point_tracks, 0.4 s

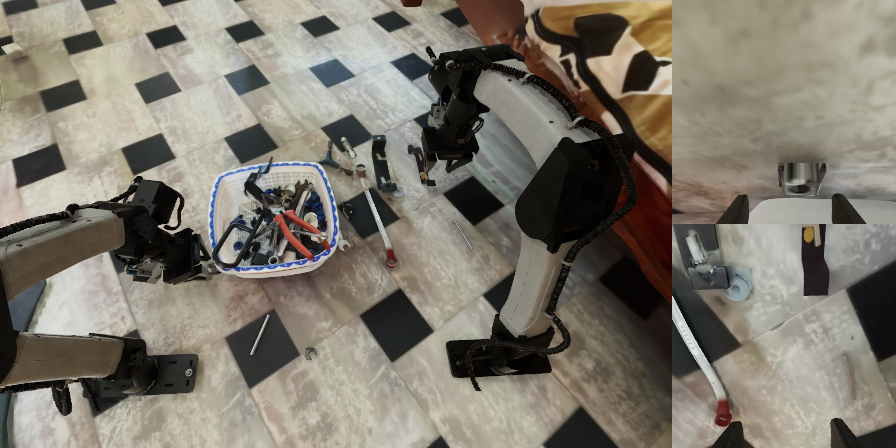R 225 -124 723, -3 51 86, 100 -3 5, 46. L -289 97 724, 31 42 85, -26 -82 50, 45. Camera 715, 3 -50 -87
0: (456.5, 125.9, 0.620)
1: (423.1, 168.0, 0.722)
2: (452.3, 167.4, 0.725)
10: (164.6, 248.1, 0.622)
11: (204.8, 254.9, 0.740)
12: (206.5, 281.1, 0.707)

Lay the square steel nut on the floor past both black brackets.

0: (456.4, 126.0, 0.621)
1: (423.0, 168.2, 0.722)
2: (452.3, 167.5, 0.725)
10: (172.5, 249.1, 0.641)
11: (210.3, 254.4, 0.760)
12: (212.6, 280.0, 0.728)
